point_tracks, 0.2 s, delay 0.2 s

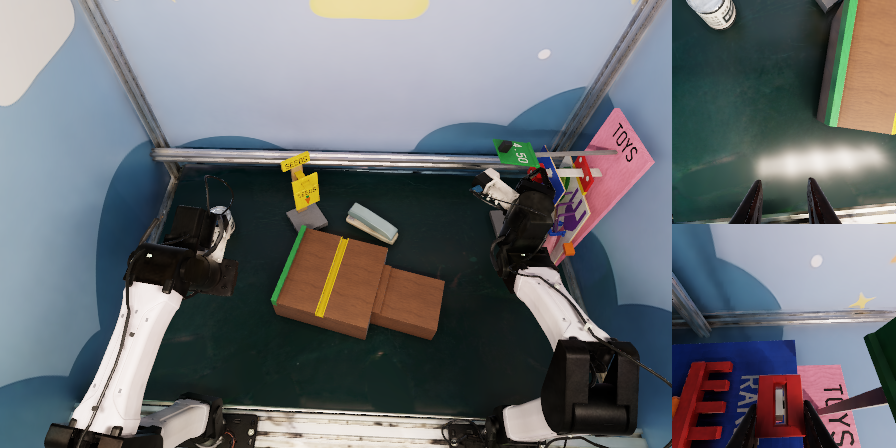R 430 -98 848, 50 -71 50, 2 -56 -83, 28. L -230 110 808, 6 21 98, 99 11 -9, 33. Camera 963, -1 -56 -83
0: (522.6, 217.4, 0.788)
1: (533.0, 185.3, 0.868)
2: (542.8, 170.5, 0.828)
10: (199.3, 273.1, 0.691)
11: (235.4, 280.0, 0.806)
12: (210.1, 276.8, 0.810)

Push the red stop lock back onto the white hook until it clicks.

0: (525.4, 217.1, 0.789)
1: (536.6, 183.1, 0.863)
2: (544.1, 172.0, 0.834)
10: (199.2, 273.1, 0.691)
11: (235.5, 280.0, 0.806)
12: (210.1, 276.8, 0.810)
